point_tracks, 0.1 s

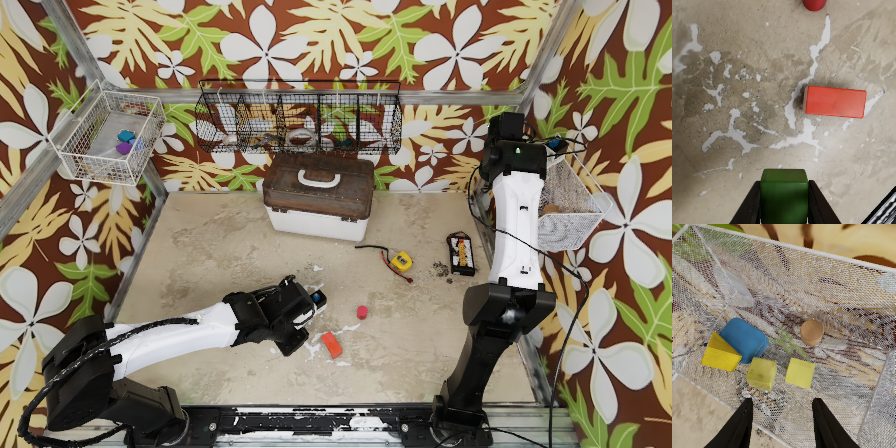R 419 -70 748, 67 18 72, 41 72 -56, 44. L -92 266 815, 27 40 88, 61 63 -48, 28. Camera 898, 0 -62 -78
0: (507.1, 177.7, 0.662)
1: (513.3, 183.3, 0.766)
2: (534.0, 202.2, 0.730)
10: (277.3, 327.0, 0.710)
11: (303.7, 341.2, 0.803)
12: (292.7, 325.6, 0.826)

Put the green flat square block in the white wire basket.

0: (503.3, 177.9, 0.651)
1: (510.5, 184.0, 0.755)
2: (531.7, 202.8, 0.718)
10: (264.4, 319.3, 0.688)
11: (290.6, 326.4, 0.792)
12: (285.6, 320.2, 0.800)
